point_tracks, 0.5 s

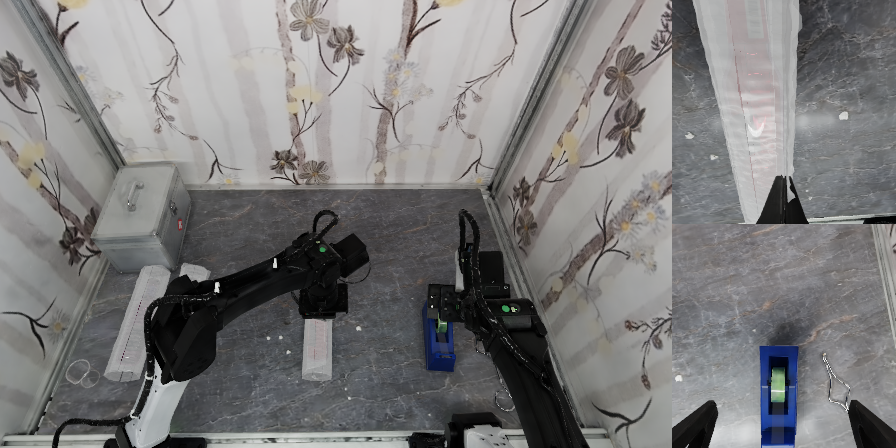R 249 158 794, 4 9 100, 100 5 -4, 94. L -22 208 861, 5 63 77, 100 -3 -4, 2. Camera 891, 1 -63 -78
0: (474.4, 307.5, 0.675)
1: (428.2, 298.6, 0.797)
2: (483.7, 301.6, 0.792)
10: (322.3, 289.4, 0.769)
11: (331.3, 316.0, 0.861)
12: (321.5, 316.3, 0.862)

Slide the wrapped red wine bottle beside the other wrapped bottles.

0: (476.8, 304.3, 0.668)
1: (426.9, 292.1, 0.787)
2: (481.9, 292.0, 0.789)
10: (333.5, 291.6, 0.774)
11: (347.8, 317.8, 0.867)
12: (318.6, 318.4, 0.866)
